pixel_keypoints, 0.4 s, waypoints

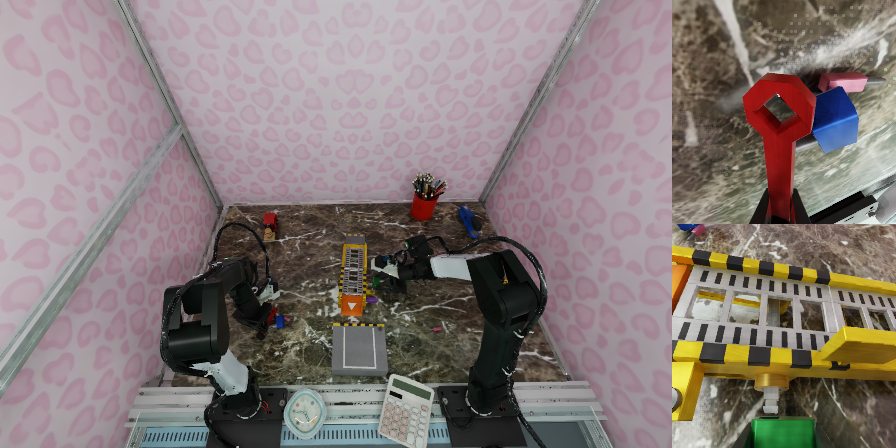R 142 198 941, -76 37 53, 10 -75 66, 37. L -222 317 842, 24 82 52, 89 2 -45, 12. Camera 876, -2 -65 -76

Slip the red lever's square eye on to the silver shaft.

R573574500542596505542578496 L411613490430654495424652488
